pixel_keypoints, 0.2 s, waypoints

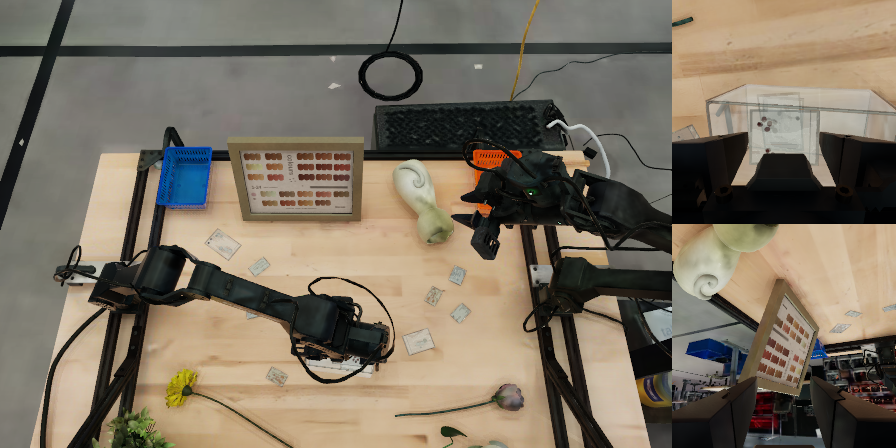R 230 -28 880, -66 -2 75, -43 83 -36, 36. L 21 257 969, 21 42 88, -97 -2 24, 61. Camera 1047, -1 -40 -91

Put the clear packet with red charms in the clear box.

R688476500631460499621494501 L498673505501691500521693510
